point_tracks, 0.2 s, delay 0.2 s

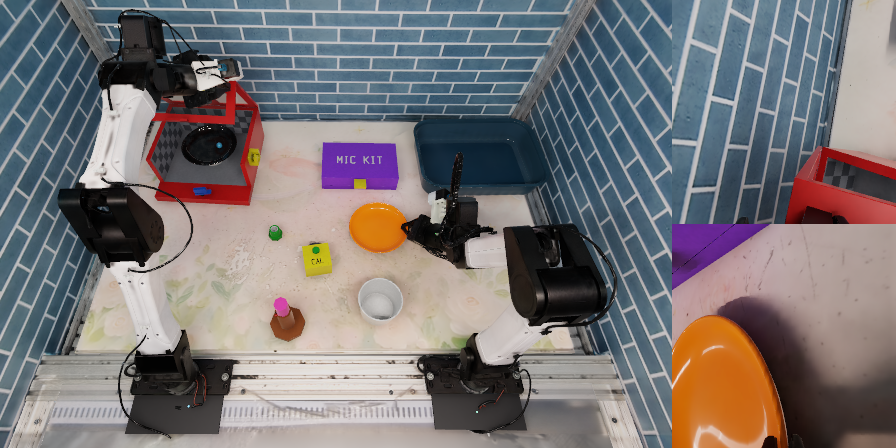R 182 10 940, -53 -18 83, 75 36 56, 5. L -251 -316 802, 48 -32 82, 18 95 26, 37. Camera 833, 1 -51 -86
0: (442.4, 237.6, 0.840)
1: (403.6, 226.0, 0.933)
2: (409.7, 229.5, 0.947)
10: (176.3, 80.1, 0.703)
11: (225.2, 94.0, 0.809)
12: (218.6, 67.0, 0.794)

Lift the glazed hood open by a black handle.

0: (442.4, 237.6, 0.840)
1: (404.1, 226.4, 0.934)
2: (409.1, 229.1, 0.945)
10: (175.5, 72.4, 0.699)
11: (224.7, 83.0, 0.803)
12: (217.0, 55.3, 0.785)
